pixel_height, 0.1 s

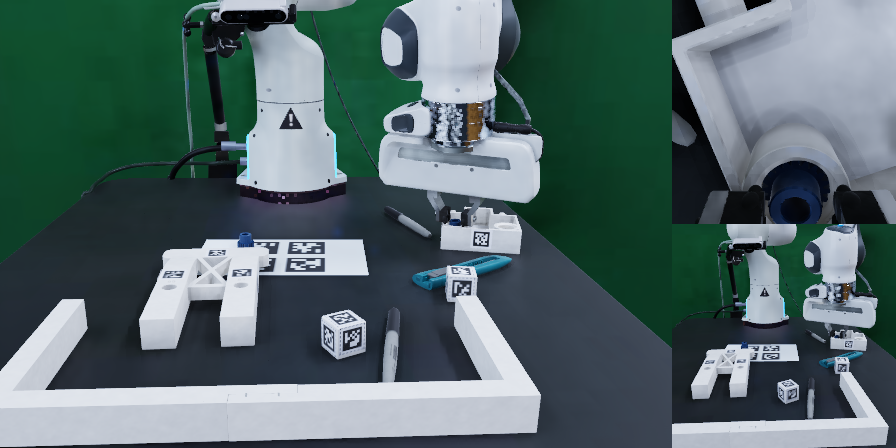R 157 234 788, 7 99 12, 87 0 -49, 19. Camera 279, 0 30 95, 100 -1 0

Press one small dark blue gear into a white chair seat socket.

R456214045500501500505
